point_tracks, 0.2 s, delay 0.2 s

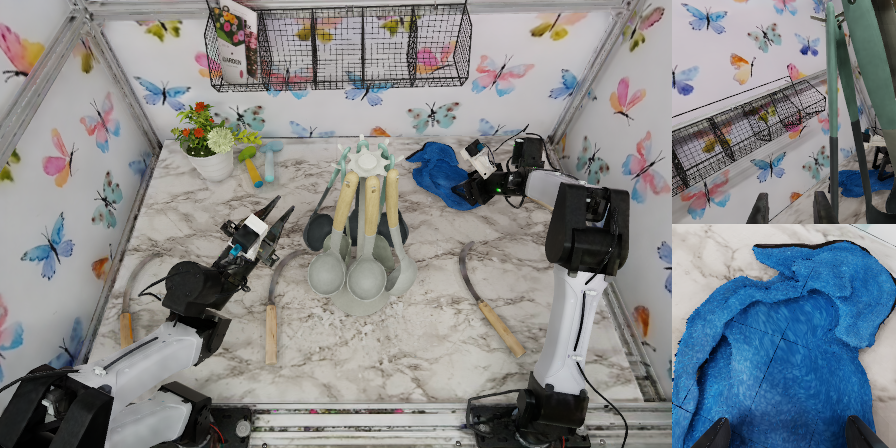R 335 -108 1048, -51 -10 86, 74 -55 38, 67. L -91 -30 665, 60 -79 12, 79 61 2, 22. Camera 835, -2 -56 -83
0: (503.5, 183.1, 0.945)
1: (453.4, 191.4, 1.031)
2: (474.0, 174.4, 1.064)
10: (235.4, 263.9, 0.650)
11: (291.1, 213.8, 0.665)
12: (271.0, 198.4, 0.664)

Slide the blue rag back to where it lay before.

0: (499.6, 185.5, 0.955)
1: (450.1, 193.5, 1.041)
2: (470.8, 176.1, 1.074)
10: (235.4, 264.0, 0.650)
11: (291.3, 214.0, 0.665)
12: (270.7, 198.3, 0.664)
